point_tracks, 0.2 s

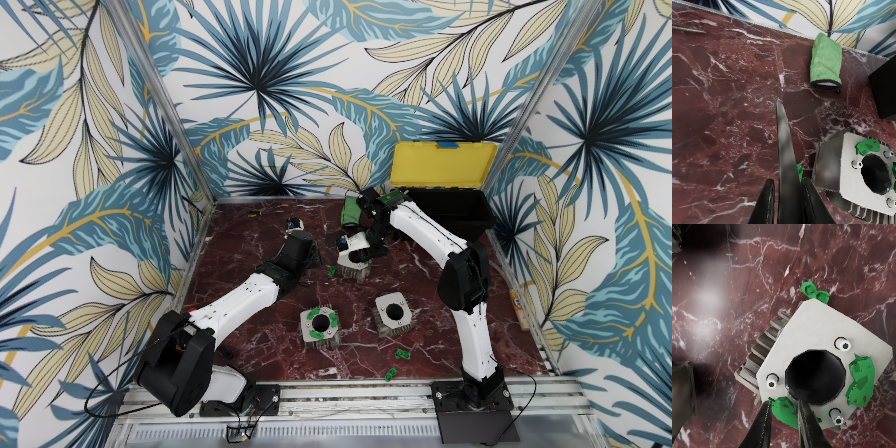R 86 103 883, -27 65 71, -27 -76 59, 19. L -81 78 854, 16 -22 96, 96 -21 -21, 17. Camera 880, 1 -62 -78
0: (377.7, 232.7, 0.799)
1: (365.5, 261.9, 0.872)
2: (361.4, 251.7, 0.895)
10: (297.9, 263.2, 0.739)
11: (315.1, 248.3, 0.850)
12: (303.7, 250.6, 0.858)

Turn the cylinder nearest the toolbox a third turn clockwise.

0: (378.0, 231.6, 0.787)
1: (364.4, 261.9, 0.857)
2: (358.2, 251.7, 0.878)
10: (297.9, 263.2, 0.739)
11: (312.5, 248.8, 0.852)
12: (306.3, 250.1, 0.856)
